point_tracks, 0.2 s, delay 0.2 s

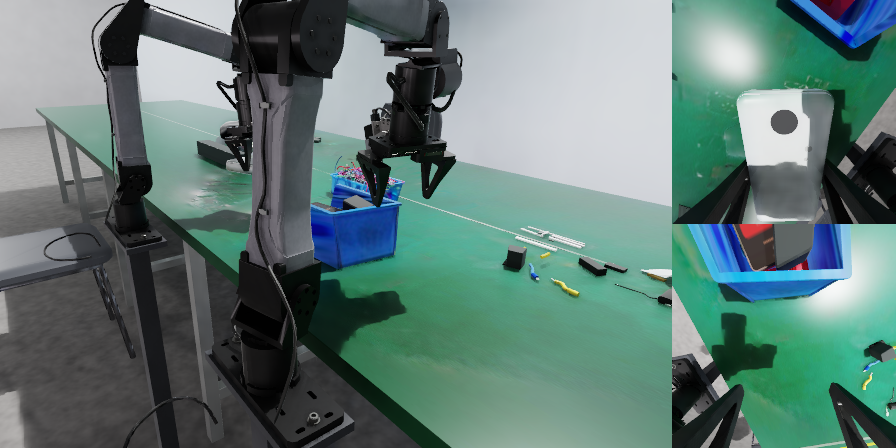R 105 -48 718, -4 90 44, 91 -15 39, 91. L -188 -144 1068, 8 96 27, -53 27 -81, 68. Camera 361, 0 -94 -35
0: (410.5, 118.0, 0.665)
1: (371.6, 198.4, 0.696)
2: (431.0, 189.4, 0.739)
10: (249.5, 110.7, 1.036)
11: (243.3, 166.1, 1.032)
12: (268.4, 160.1, 1.103)

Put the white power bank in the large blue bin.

0: (420.6, 124.5, 0.642)
1: (379.1, 207.4, 0.671)
2: (439.3, 197.5, 0.719)
10: (266.3, 99.9, 0.980)
11: (263.3, 156.8, 0.992)
12: (279.2, 154.5, 1.026)
